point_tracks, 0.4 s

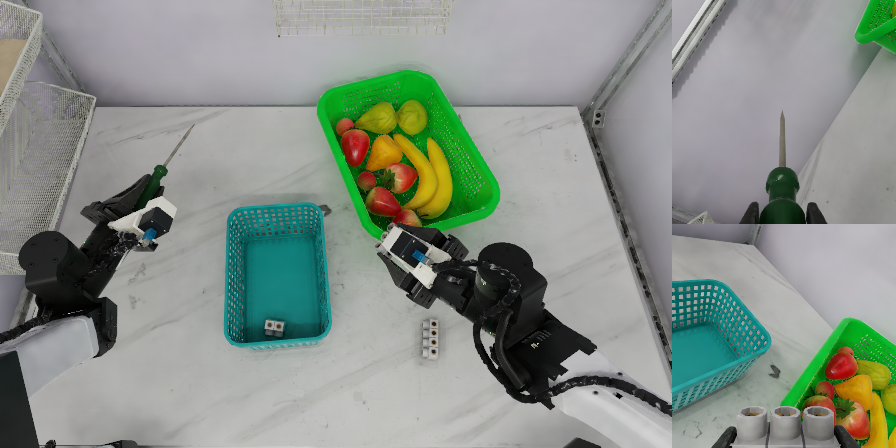R 85 28 663, -66 -47 59, 57 -82 -1, 48. L -287 -58 705, 37 -80 47, 54 59 60, 22. Camera 799, 1 -48 -88
0: (461.9, 288.8, 0.592)
1: (381.1, 262.0, 0.663)
2: (407.8, 224.1, 0.662)
10: (104.1, 251.2, 0.648)
11: (161.3, 195.3, 0.717)
12: (140.1, 177.9, 0.692)

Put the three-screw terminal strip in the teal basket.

0: (437.7, 287.1, 0.587)
1: (371.0, 259.1, 0.673)
2: (381.1, 248.8, 0.679)
10: (101.5, 246.5, 0.647)
11: (152.3, 185.7, 0.709)
12: (142.0, 177.4, 0.697)
